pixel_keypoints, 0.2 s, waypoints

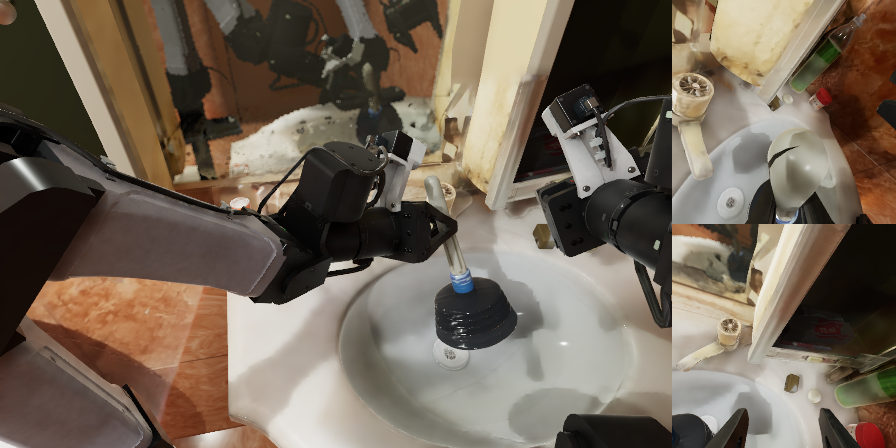R 258 -42 468, 4 -31 95, 90 -41 -17, 50. L 135 3 529, 86 -6 50, 51 5 -86, 18. Camera 543, 0 -67 -74

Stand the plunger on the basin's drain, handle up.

R781499657704454615767440612 L554530496631510524618503491
